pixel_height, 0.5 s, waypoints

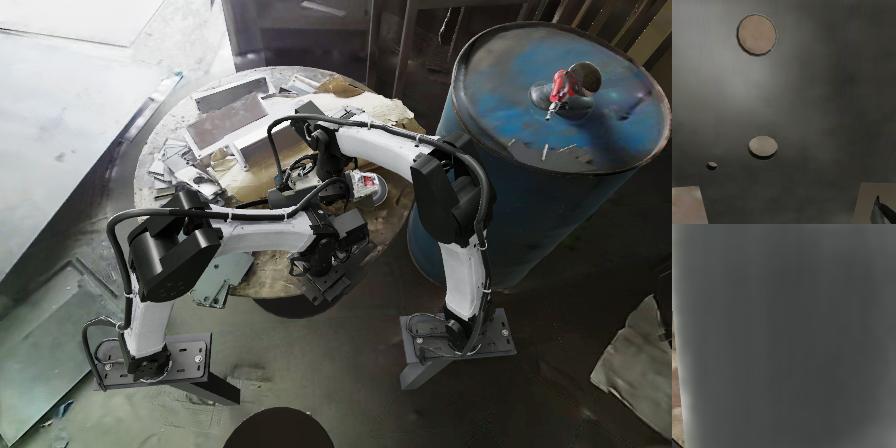R -29 755 511, -13 98 13, -23 -16 96, 51. L -45 840 330, -2 100 1, 70 2 -72, 92. Camera 848, -1 87 49, 100 1 0

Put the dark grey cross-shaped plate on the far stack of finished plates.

R326184126489510517460 L319280010500500500438
